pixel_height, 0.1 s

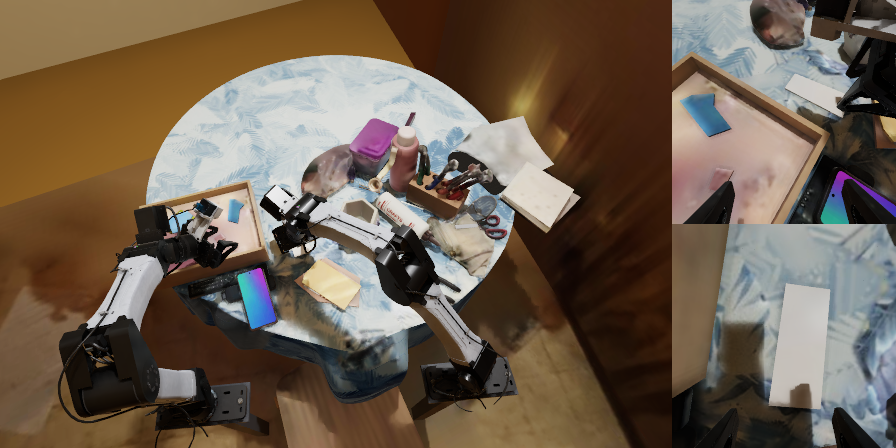R -132 875 515, -19 93 31, 89 2 46, 66. L -300 794 471, 51 63 58, 77 -4 -63, 74. Camera 942, -2 84 54, 100 2 0

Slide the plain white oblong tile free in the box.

R298237055502508498499 L224238148500500500499
